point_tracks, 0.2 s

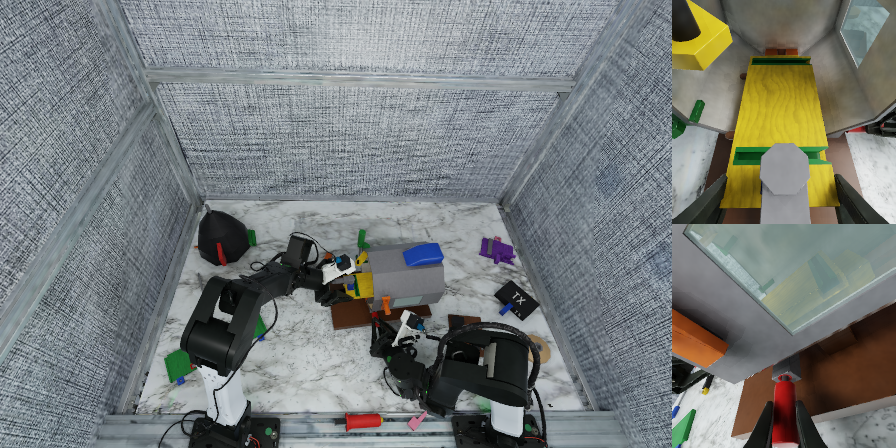R 112 265 875, -32 -60 74, 74 33 59, 16. L 30 173 905, 84 26 47, 12 76 -64, 72. Camera 900, 3 -63 -78
0: (398.0, 362.7, 0.786)
1: (373.2, 321.1, 0.864)
2: (382.0, 323.2, 0.885)
10: (308.9, 278.2, 0.848)
11: (349.2, 301.1, 0.876)
12: (344.5, 271.9, 0.934)

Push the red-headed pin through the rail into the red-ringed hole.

0: (396.4, 358.5, 0.790)
1: (374.8, 317.1, 0.872)
2: (379.8, 318.5, 0.884)
10: (309.1, 277.7, 0.848)
11: (349.4, 300.0, 0.876)
12: (345.1, 271.7, 0.932)
